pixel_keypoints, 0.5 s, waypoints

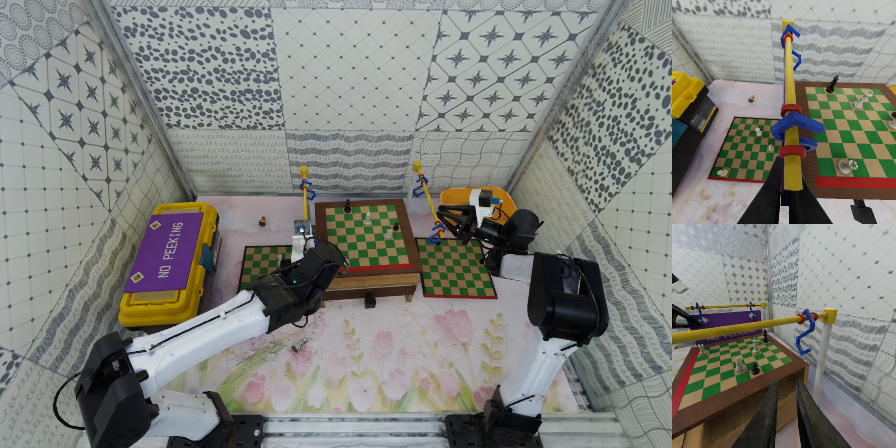R 278 -31 861, -88 -41 25, 48 -68 56, 17. L -68 71 764, -7 -37 93, 100 -6 5, 5. Camera 879, 1 -63 -78

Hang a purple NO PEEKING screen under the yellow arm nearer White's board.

R651510500603490497607474502 L470591512474549510466550510
